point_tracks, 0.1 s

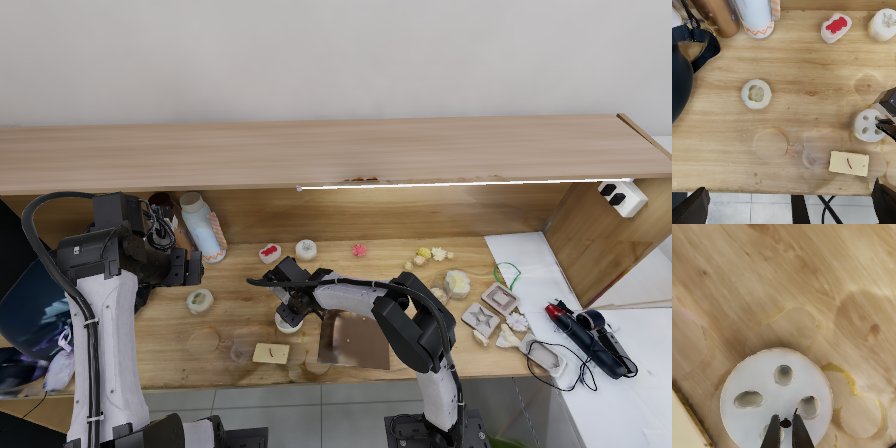R -124 239 884, -34 42 84, 60 -59 54, 6. L -323 97 651, -4 23 97, 100 -5 6, 92. Camera 864, 0 -69 -72
0: (302.0, 301.6, 0.783)
1: (287.7, 314.7, 0.877)
2: (293.9, 307.9, 0.891)
10: (144.4, 265.8, 0.534)
11: (204.4, 270.3, 0.654)
12: (147.7, 273.7, 0.648)

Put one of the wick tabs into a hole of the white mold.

0: (298.7, 297.4, 0.776)
1: (283.3, 308.8, 0.871)
2: (288.9, 303.1, 0.883)
10: (144.4, 265.7, 0.534)
11: (204.4, 270.3, 0.654)
12: (147.7, 273.7, 0.648)
